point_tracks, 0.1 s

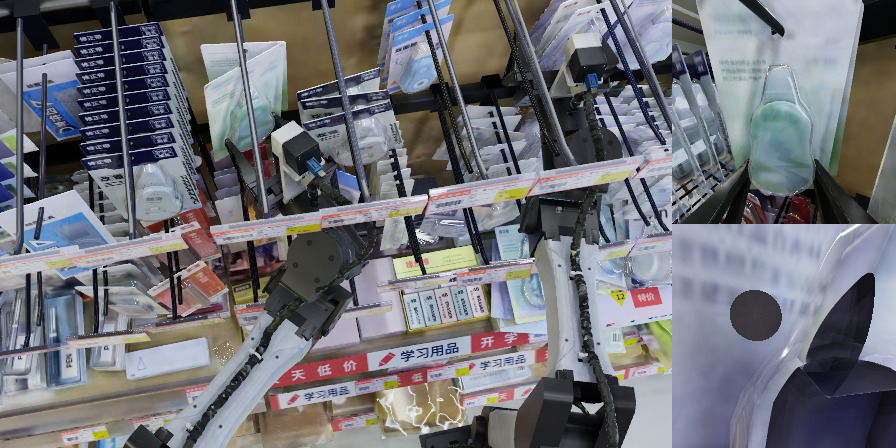R 267 -242 826, -8 -100 4, 100 -9 -1, 82. L -94 -103 785, -59 -80 13, 79 -53 31, 60. Camera 1140, 0 -36 -93
0: (563.4, 123.9, 0.822)
1: (512.3, 30.7, 0.827)
2: (595.5, 23.3, 0.826)
10: (314.9, 217.7, 0.769)
11: (283.0, 119.1, 0.797)
12: (226.0, 152.7, 0.772)

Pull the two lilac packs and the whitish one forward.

0: (563.4, 124.0, 0.822)
1: (515.1, 30.6, 0.827)
2: (592.6, 23.7, 0.826)
10: (316.8, 218.7, 0.766)
11: (294.2, 114.1, 0.802)
12: (214.5, 162.3, 0.765)
